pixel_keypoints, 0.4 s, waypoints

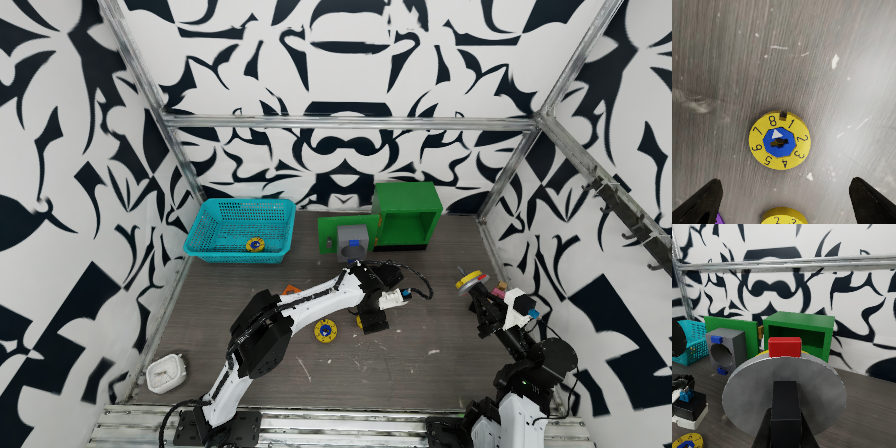R 340 164 673, -41 -73 55, 91 -32 27, 14. L 101 258 816, 17 54 82, 23 79 -57, 89. Camera 873, 1 -65 -76

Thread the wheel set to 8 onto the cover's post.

R678673504637605507643600502 L529610501537661497525604504
